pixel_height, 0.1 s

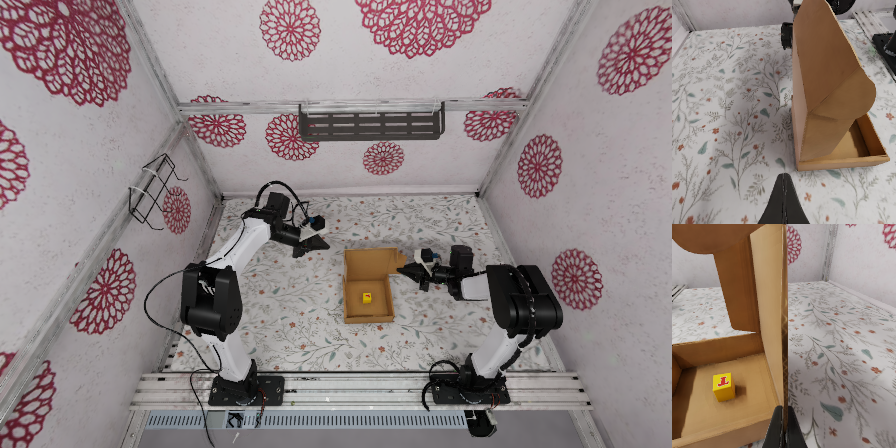R 191 789 449, -95 16 26, 26 -1 97, 2. L -47 693 476, 85 52 1, -3 7 -100, 0. Camera 891, -2 78 63, 100 2 0

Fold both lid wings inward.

R400270103500500500498 L325249194491507499500
